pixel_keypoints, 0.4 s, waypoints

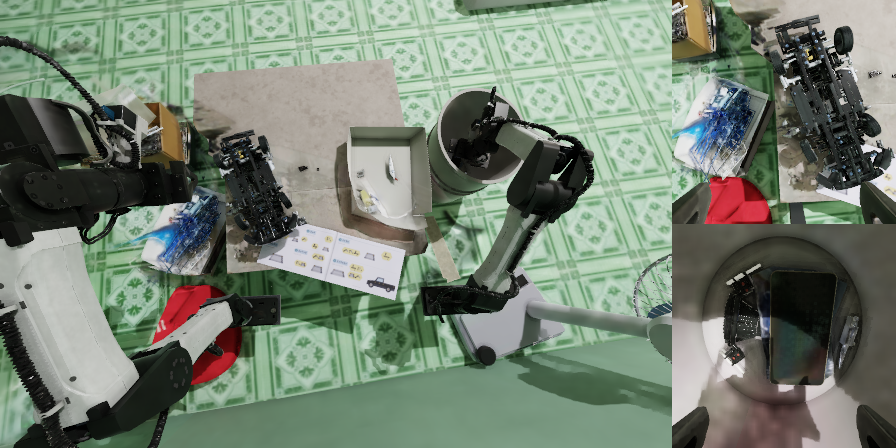R 450 -235 883, 0 6 100, 96 27 -2, 93. L -317 -81 454, -3 -26 97, 100 -6 1, 94. Camera 962, 1 -20 -98

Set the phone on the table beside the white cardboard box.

R632405610601412597631425594 L277447500
